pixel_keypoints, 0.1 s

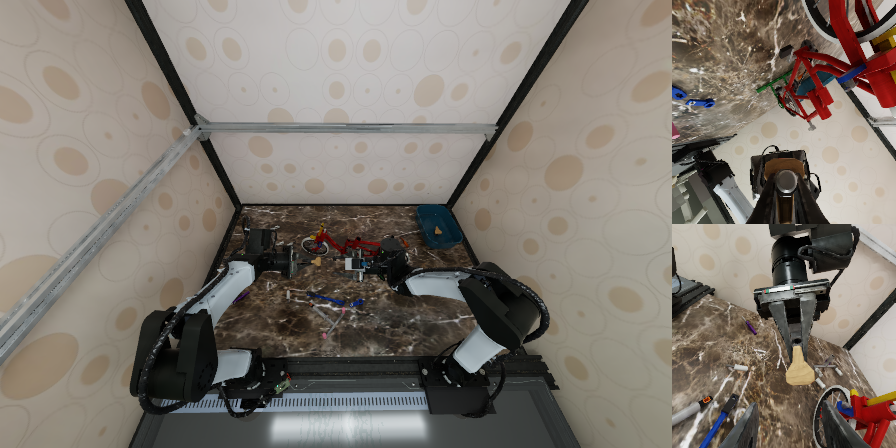R 1 137 678, -99 2 14, 1 -97 23, 46. L -90 129 704, 83 9 55, 4 -99 11, 14. Camera 793, 1 -65 -76

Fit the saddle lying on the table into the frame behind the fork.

R536562504500580502500544506 L442559496477555483477564483
